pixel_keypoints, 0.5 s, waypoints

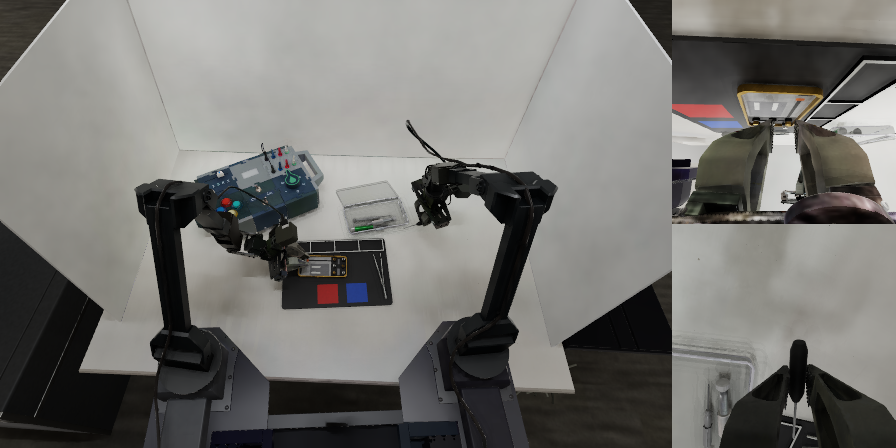R 250 -8 1066, 1 57 83, 33 78 -54, 10. L -85 101 1041, 76 27 59, -12 -84 54, 17. Camera 961, 0 -55 -84

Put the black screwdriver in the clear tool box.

R558437558553472551554480556 L433539500469547498470561502
